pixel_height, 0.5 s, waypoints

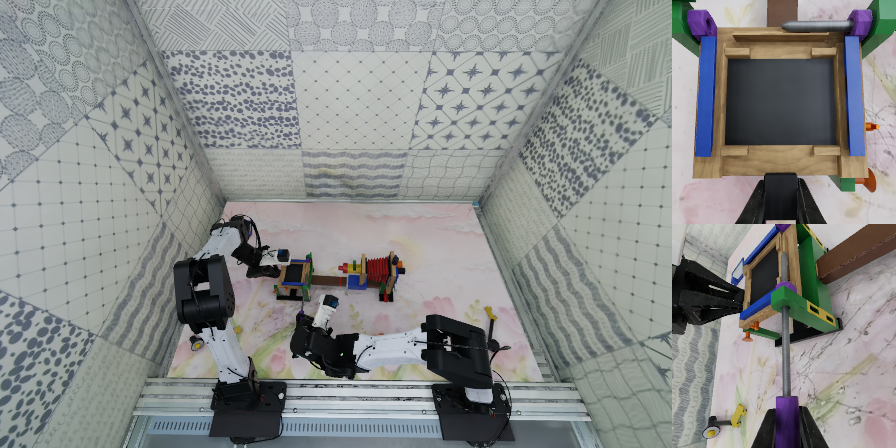R -100 810 287, -47 51 72, 71 71 -4, 14. L -207 823 445, 51 86 -1, -4 1 -100, 20. Camera 906, 0 78 62, 100 0 0

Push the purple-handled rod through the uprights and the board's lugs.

R303309094501501501486 L275272082499500500480
